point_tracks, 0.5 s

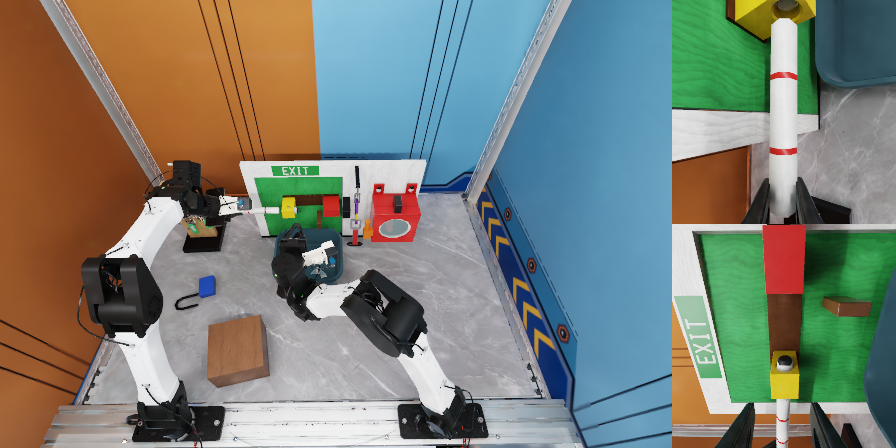R -108 21 896, 4 -76 64, 1 65 76, 40. L -287 -39 940, 47 7 88, 2 100 -9, 18. Camera 888, -1 -64 -77
0: (292.1, 267.9, 0.819)
1: (296.4, 224.5, 0.873)
2: (298.5, 237.9, 0.919)
10: (204.3, 205.5, 0.834)
11: (238.2, 217.0, 0.938)
12: (238.3, 204.1, 0.942)

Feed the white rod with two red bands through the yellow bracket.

0: (292.1, 267.9, 0.819)
1: (296.5, 224.5, 0.873)
2: (298.5, 237.8, 0.919)
10: (206.9, 205.6, 0.835)
11: (240.7, 216.7, 0.939)
12: (240.7, 204.9, 0.942)
